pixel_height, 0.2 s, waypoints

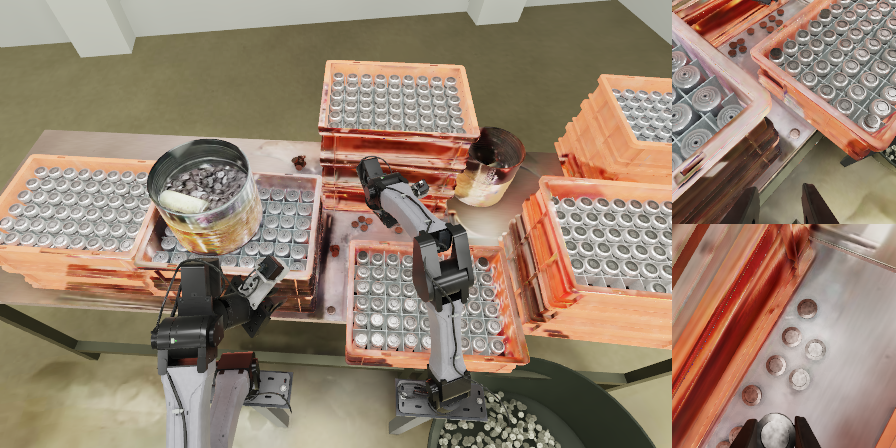R 182 854 610, 42 82 39, 44 19 -88, 23. L -113 694 288, 58 64 51, 66 1 -75, 26. Camera 969, 1 83 55, 100 -1 0

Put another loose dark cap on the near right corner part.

R420219155496496508489 L277296274500500500501
